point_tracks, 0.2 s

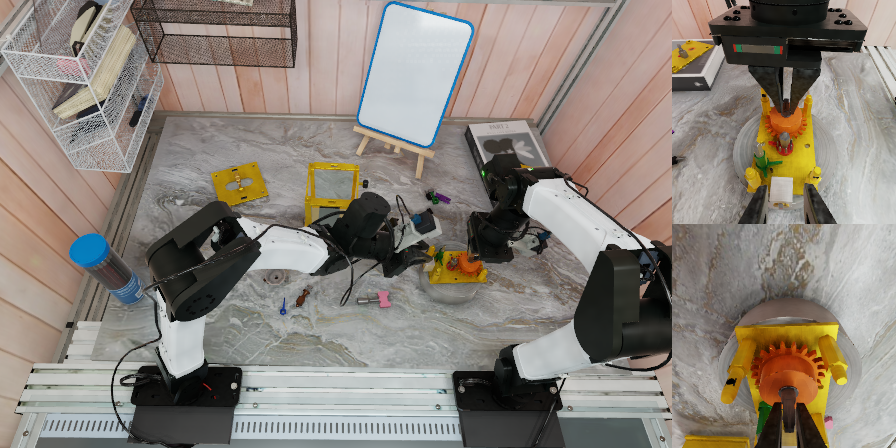R 287 66 841, -12 52 84, 0 85 -53, 7. L 180 58 811, 90 15 42, 10 84 -53, 23. Camera 839, 2 -54 -84
0: (500.3, 225.7, 0.740)
1: (472.3, 250.0, 0.848)
2: (474.6, 261.4, 0.834)
10: (374.3, 245.1, 0.761)
11: (427.7, 262.3, 0.800)
12: (423.0, 243.6, 0.823)

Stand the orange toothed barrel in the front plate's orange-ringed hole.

0: (498.6, 226.3, 0.744)
1: (471.4, 252.7, 0.849)
2: (473.7, 261.1, 0.839)
10: (374.2, 245.2, 0.762)
11: (427.6, 262.6, 0.800)
12: (422.8, 243.4, 0.823)
